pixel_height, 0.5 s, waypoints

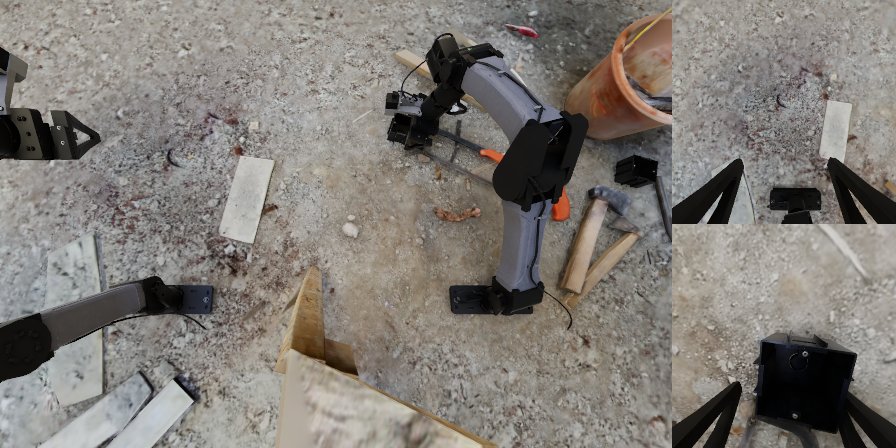R 207 681 405, -31 95 -6, 18 12 98, 92. L -453 405 232, 0 89 46, 100 0 0, 92. Camera 714, 0 98 20, 100 0 0

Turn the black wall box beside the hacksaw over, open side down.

R403127025512504502500
